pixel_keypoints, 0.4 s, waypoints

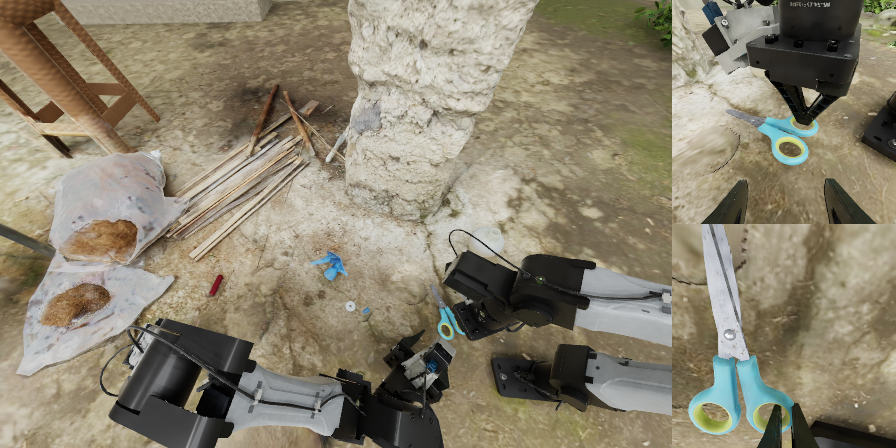R 285 215 522, 5 54 84, 95 -27 12, 8. L 197 247 488, 73 -39 56, 66 62 -43, 55. Camera 622, -4 -53 -84

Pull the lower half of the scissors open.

R658627500626649501634645499 L563747535612705532580657531
